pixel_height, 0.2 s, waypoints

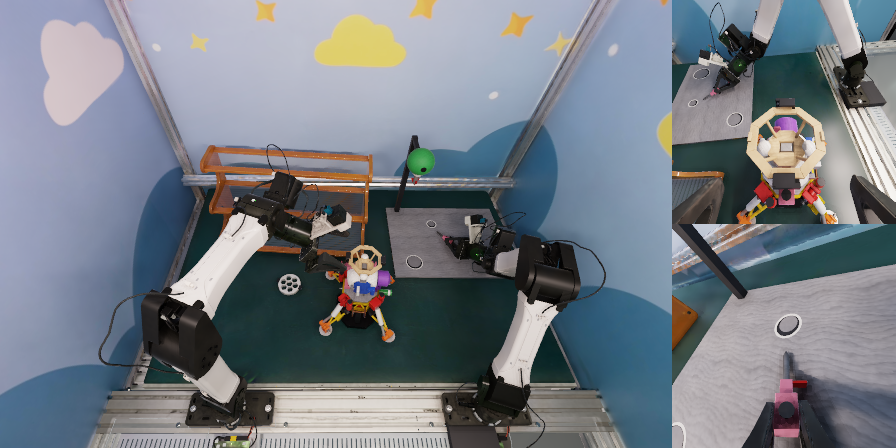R 410 854 639, -49 45 75, 86 41 31, 15. L 28 589 411, 87 49 -6, -8 2 -100, 92. Camera 882, 2 77 64, 100 -2 0

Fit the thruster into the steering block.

R452233089530489484485 L343250294500500500501
